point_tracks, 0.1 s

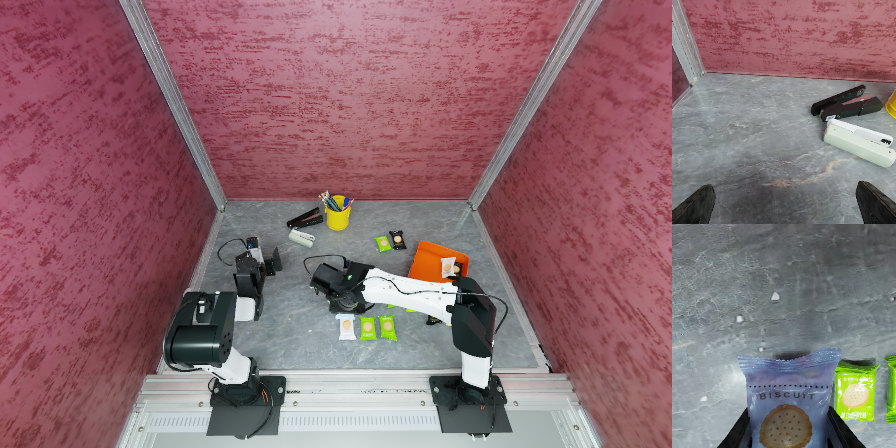R 30 248 828, -2 43 90, 100 5 -1, 41. L -252 95 932, -6 -55 83, 100 -8 1, 92. Camera 893, 1 -64 -77
0: (348.3, 298.0, 0.720)
1: (335.9, 304.9, 0.828)
2: (356.0, 306.0, 0.828)
10: (256.1, 276.8, 0.833)
11: (278.9, 250.4, 0.933)
12: (246.3, 253.2, 0.932)

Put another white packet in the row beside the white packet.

0: (335.0, 308.5, 0.724)
1: (325.7, 314.5, 0.832)
2: (345.1, 314.8, 0.831)
